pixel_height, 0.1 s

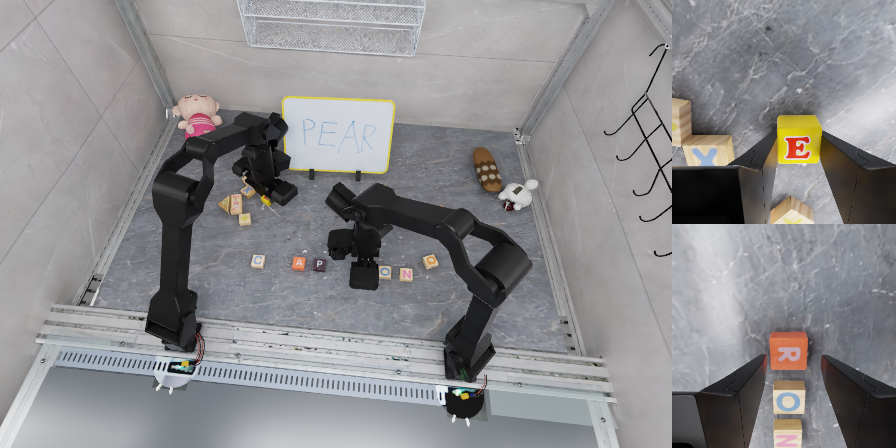R 83 779 381, 2 100 -2, 10 2 99, 38. L -175 801 594, -2 100 -4, 79 -1 -62, 25. Camera 819, 2 84 54, 100 -2 0

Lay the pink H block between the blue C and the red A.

R375248056500522500505 L267197018500500500493
